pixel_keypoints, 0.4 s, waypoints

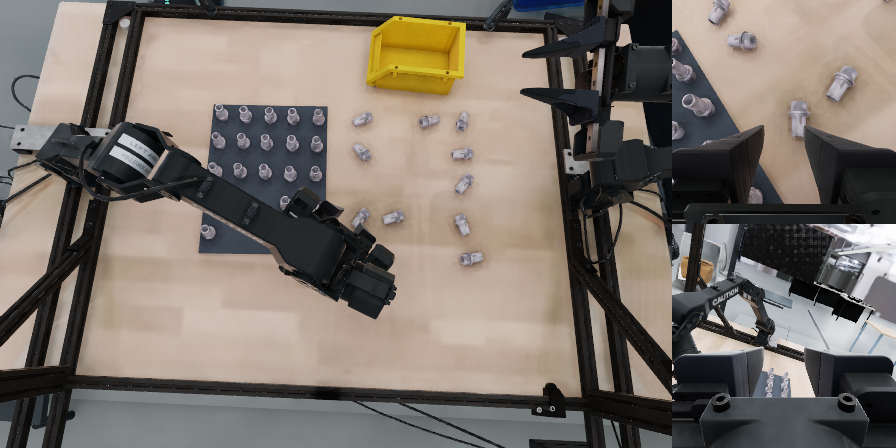R 219 -167 477, -100 -4 8, 4 -100 -8, 35. L 24 -8 745, 27 -37 89, 79 61 1, 34. Camera 768, 1 -28 -96

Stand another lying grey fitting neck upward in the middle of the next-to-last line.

R804279504689319508692238508 L499538505531511504504480505
